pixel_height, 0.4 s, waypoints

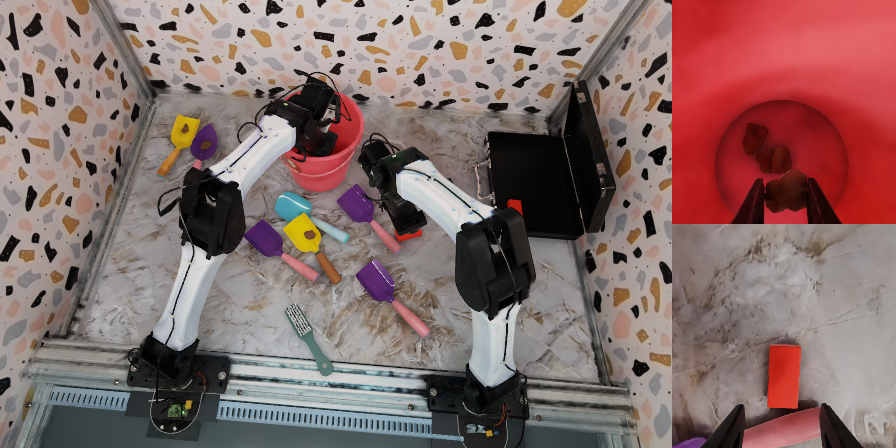R 181 818 435, 33 94 11, 33 -1 -94, 49. L -24 804 632, 21 88 42, 89 0 -46, 23. Camera 891, 1 89 46, 100 -2 0

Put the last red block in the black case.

R410220077500500497501 L319153061499501501515
